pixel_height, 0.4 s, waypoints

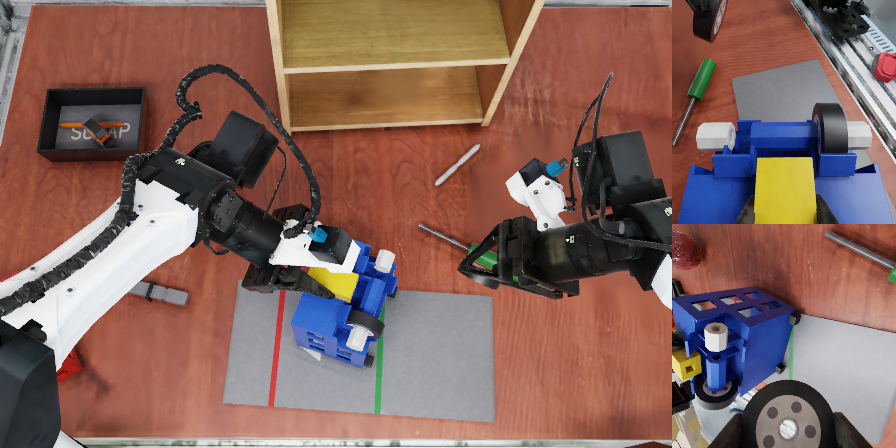R 178 696 223, -61 79 8, 79 62 -6, 51. L -5 709 215, 74 62 -27, -34 0 -94, 30. Camera 855, 0 93 37, 100 0 0

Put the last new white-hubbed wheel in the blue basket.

R438273183473501516460 L329279146500500500470
